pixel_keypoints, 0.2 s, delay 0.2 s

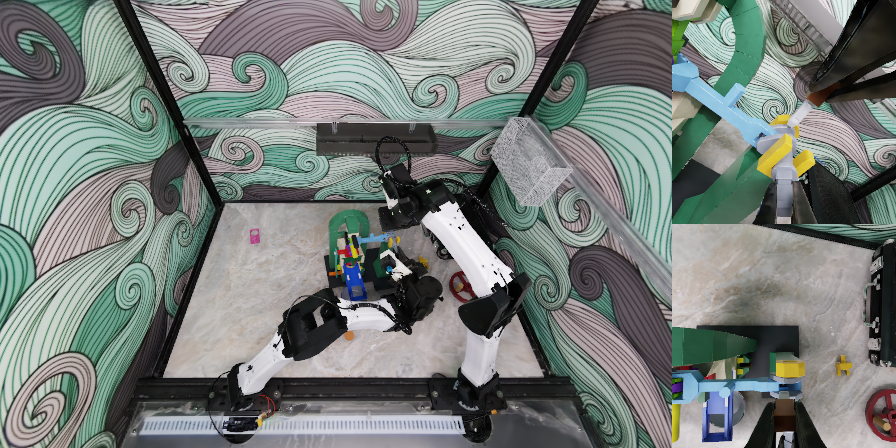R 162 -5 805, -4 18 98, 98 -17 7, 13. L 184 83 820, -18 -75 63, 74 -53 -41, 11. Camera 887, 0 -64 -76

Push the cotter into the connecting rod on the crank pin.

R566484500551498500558497499 L575597498565542505558544493
